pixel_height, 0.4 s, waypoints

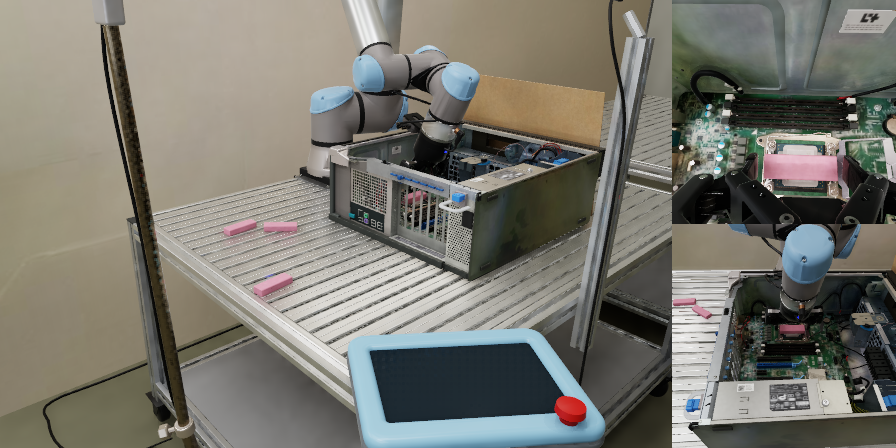R 181 472 1322, -25 93 28, 76 1 64, 86. Camera 525, 0 39 92, 100 0 0

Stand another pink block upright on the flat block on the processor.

R429163153491493483499
